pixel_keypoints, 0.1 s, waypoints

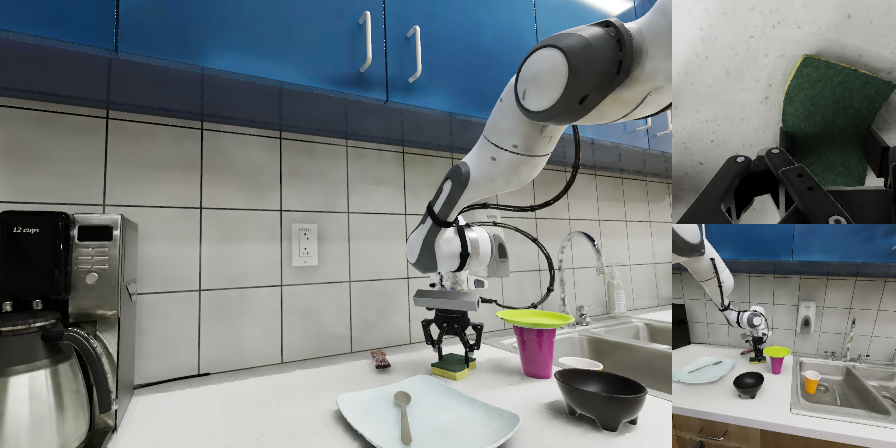R 279 327 788, 2 100 -9, -87 6 48, 57. Camera 417, -2 -100 8

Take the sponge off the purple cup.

R614628499625706510608703487
